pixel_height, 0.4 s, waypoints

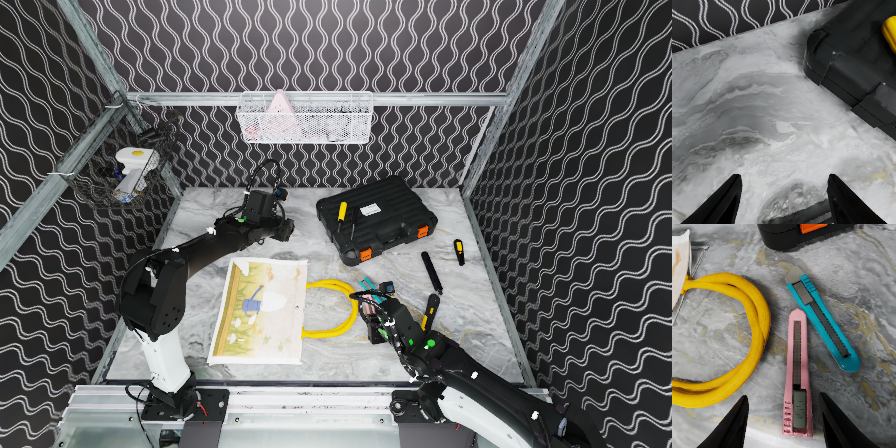R 106 809 321, -28 72 63, 96 18 22, 49. L -169 754 600, 26 71 65, 93 1 -37, 59. Camera 882, 0 78 62, 100 0 0

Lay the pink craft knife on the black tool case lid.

R377317071499500499500 L282219152506501497501
